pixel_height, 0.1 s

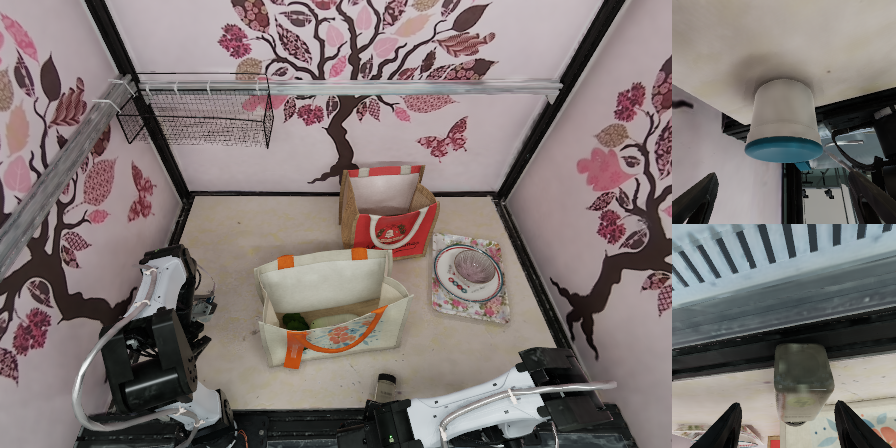R 129 833 143, 8 94 34, -98 1 22, 68. L -355 776 260, -24 85 -47, 89 1 -45, 95. Camera 896, 1 77 64, 100 -2 0

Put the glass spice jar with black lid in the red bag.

R382418028499501503501 L173353120500500500501
